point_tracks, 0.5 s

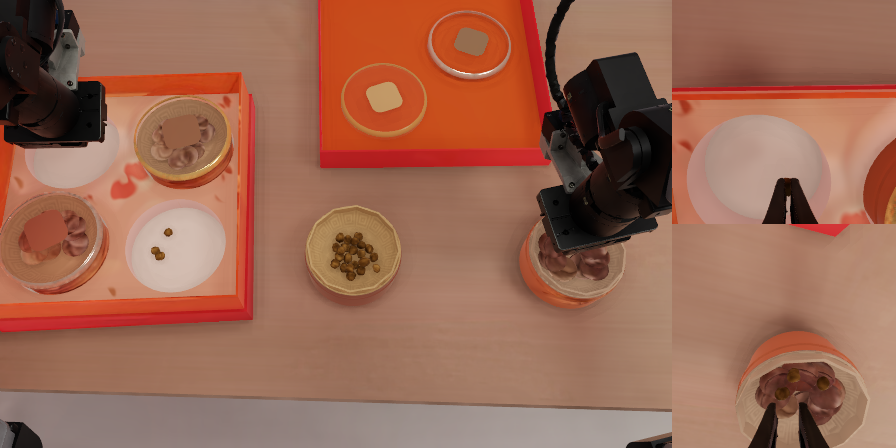R 256 12 707, 2 30 95, 97 -22 5, 17. L -296 -108 756, -1 11 99, 100 -2 1, 6. Camera 725, 0 -39 -92
0: (611.6, 197.6, 0.592)
1: (552.4, 238.3, 0.706)
2: (584.8, 230.9, 0.708)
10: (38.8, 102.2, 0.637)
11: (95.7, 132.1, 0.756)
12: (73.6, 132.5, 0.756)

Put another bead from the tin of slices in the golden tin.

0: (616.6, 195.3, 0.585)
1: (551.6, 233.8, 0.699)
2: (584.2, 226.0, 0.702)
10: (34.3, 100.1, 0.629)
11: (89.9, 128.4, 0.748)
12: (72.7, 128.8, 0.748)
